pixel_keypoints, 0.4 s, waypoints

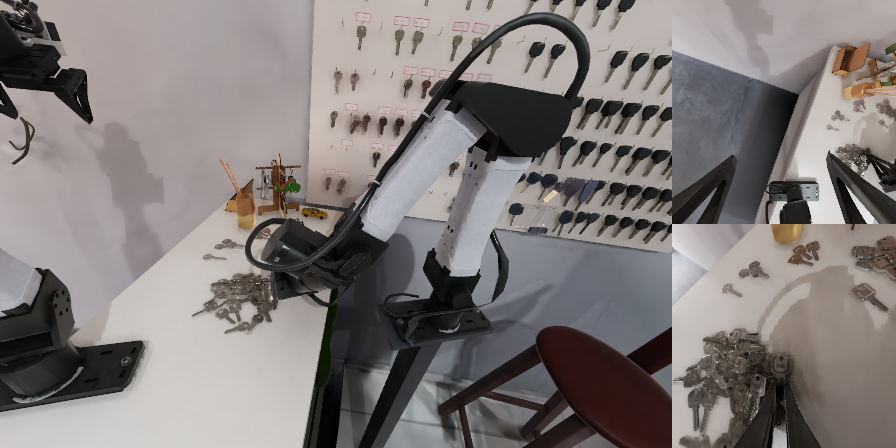R -119 124 531, -59 27 76, 79 -1 61, 7. L -461 -179 400, -20 52 83, 97 -3 25, 92. Camera 415, 11 -85 -52

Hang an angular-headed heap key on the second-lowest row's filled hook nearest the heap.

R474558468435569466444568462 L143202500
